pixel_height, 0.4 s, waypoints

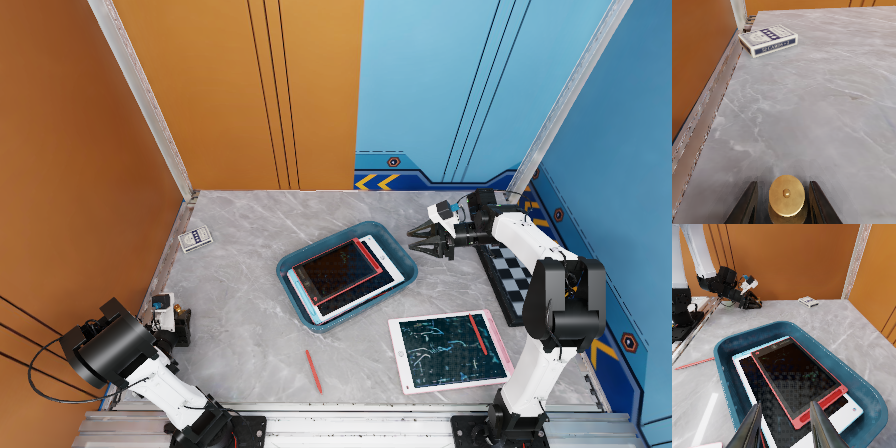R 190 661 504, -97 23 5, 4 -1 100, 36. L -418 863 407, 0 42 91, 100 2 -1, 38. Camera 875, 0 77 64, 100 0 0

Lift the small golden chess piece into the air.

R413240214500500500499 L182315006498499498489
